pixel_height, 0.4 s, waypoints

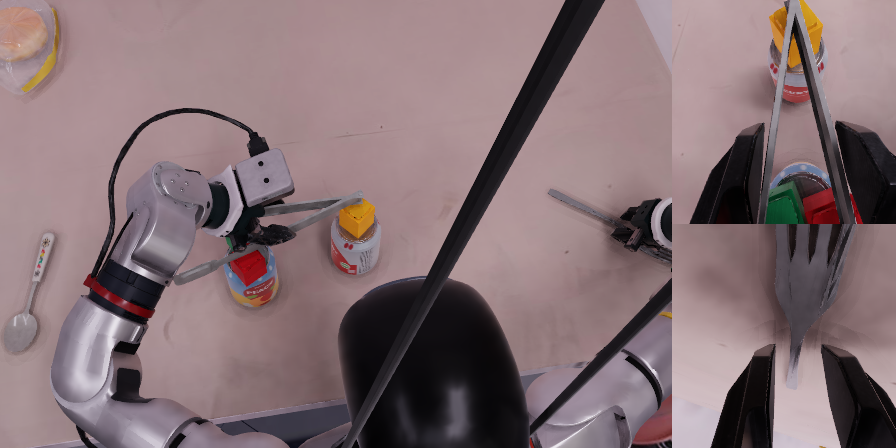R 399 888 497, -26 86 44, -56 24 -79, 26. L -63 747 429, 63 73 28, 33 7 -94, 41. Camera 906, 0 87 49, 100 0 0

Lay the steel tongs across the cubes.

R621224018501500500474 L283221154499500501522
